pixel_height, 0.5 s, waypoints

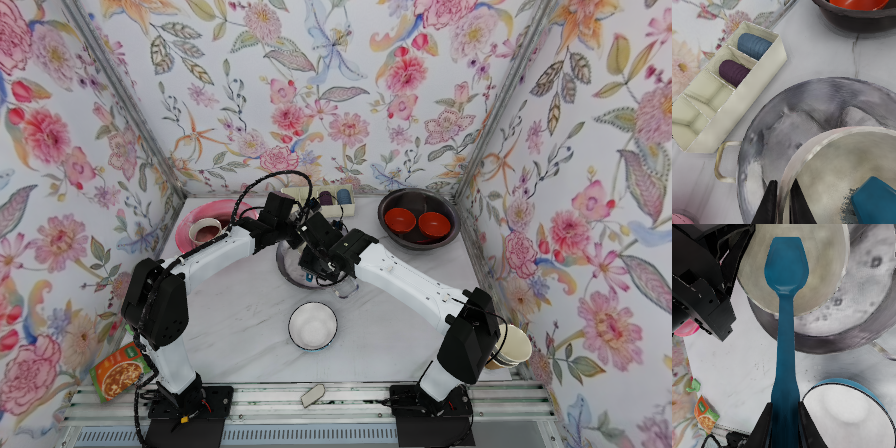R -64 662 405, -37 85 38, 85 48 -22, 19. L -95 699 565, 41 69 60, 63 27 -73, 9. Camera 872, 0 77 64, 100 0 0

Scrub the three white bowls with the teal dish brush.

R311266203500500500481 L306228173501500501491
